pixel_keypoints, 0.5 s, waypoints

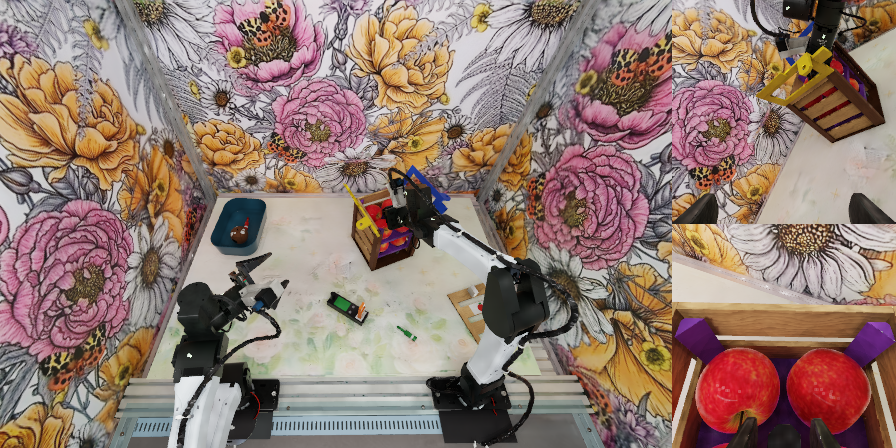R 173 -44 933, -33 -22 92, 92 -29 26, 32. L -142 108 670, 68 -53 50, 46 85 27, 77. Camera 879, 1 -64 -77

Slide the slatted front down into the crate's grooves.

R592502409559498421576490425 L396619500449590499431545501
